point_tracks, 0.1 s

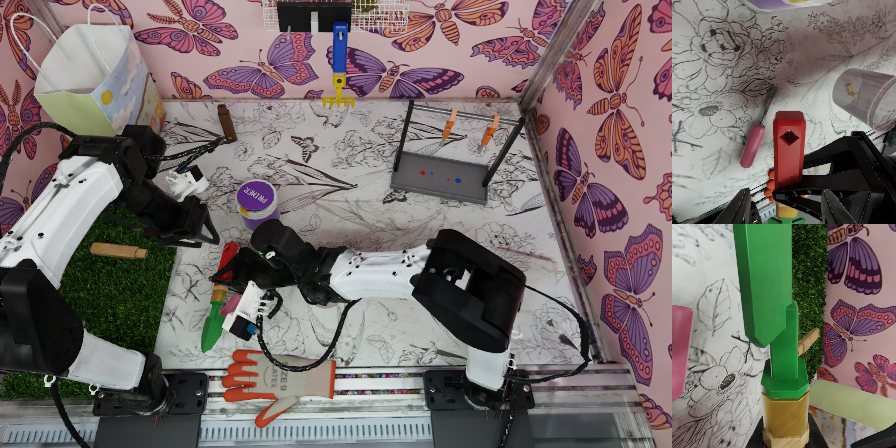R -213 106 776, -88 19 44, -47 -49 -73, 20. L -240 31 756, 45 50 74, 89 -17 -43, 43. Camera 849, 2 -48 -88
0: (274.7, 271.9, 0.723)
1: (229.8, 284.5, 0.790)
2: (215.5, 276.2, 0.761)
10: (153.7, 205.8, 0.667)
11: (217.8, 238.2, 0.742)
12: (192.2, 243.4, 0.769)

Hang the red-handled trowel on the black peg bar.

0: (273.0, 271.8, 0.722)
1: (224.2, 282.7, 0.781)
2: (217.0, 278.6, 0.766)
10: (153.6, 205.9, 0.667)
11: (217.9, 238.2, 0.742)
12: (192.0, 243.4, 0.769)
